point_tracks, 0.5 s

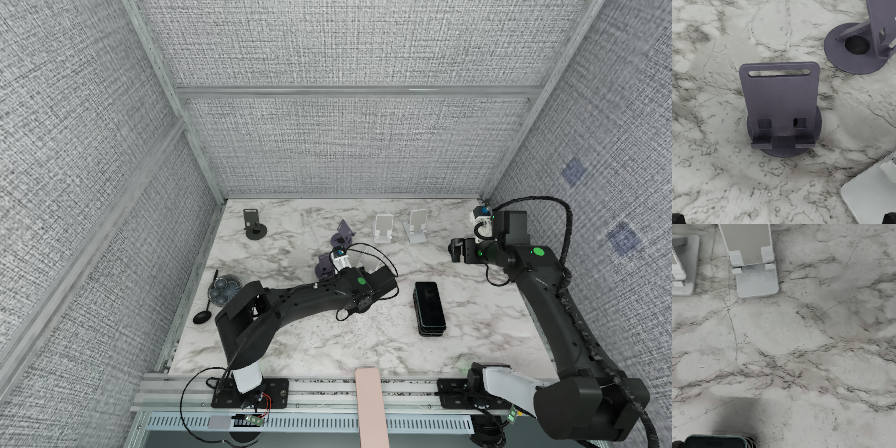R 375 68 787, -2 -1 100, 100 -3 2, 98. L 7 159 836, -28 -13 95, 94 -24 24, 89. Camera 876, -1 -64 -77
0: (493.2, 252.7, 0.667)
1: (447.8, 248.5, 0.786)
2: (489.0, 247.2, 0.788)
10: (351.3, 291.2, 0.722)
11: (354.9, 271.7, 0.849)
12: (321.0, 282.0, 0.823)

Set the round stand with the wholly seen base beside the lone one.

0: (493.1, 252.7, 0.666)
1: (447.8, 248.5, 0.785)
2: (489.1, 247.3, 0.787)
10: (341.7, 276.0, 0.768)
11: (346.8, 259.1, 0.895)
12: (314.4, 269.5, 0.870)
